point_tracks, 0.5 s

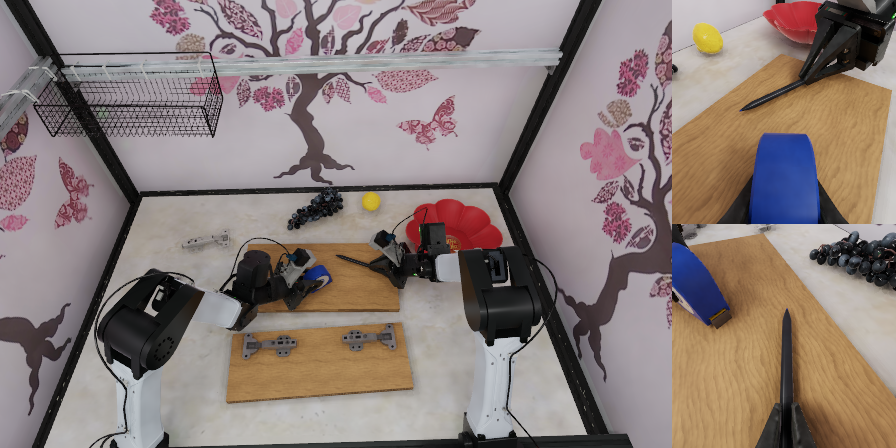R 99 109 1019, -79 8 61, 38 -72 58, 8. L -53 136 971, 79 -12 60, 52 66 -54, 30. Camera 891, -1 -63 -77
0: (416.0, 265.2, 0.946)
1: (372.1, 270.0, 1.011)
2: (375.6, 261.6, 1.027)
10: (271.5, 289.5, 0.899)
11: (319.5, 286.3, 0.958)
12: (309.7, 271.5, 0.985)

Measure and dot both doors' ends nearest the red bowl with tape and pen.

0: (414.0, 267.9, 0.947)
1: (370.0, 271.7, 1.010)
2: (372.3, 265.6, 1.022)
10: (271.1, 290.4, 0.899)
11: (316.1, 282.1, 0.966)
12: (312.1, 276.2, 0.976)
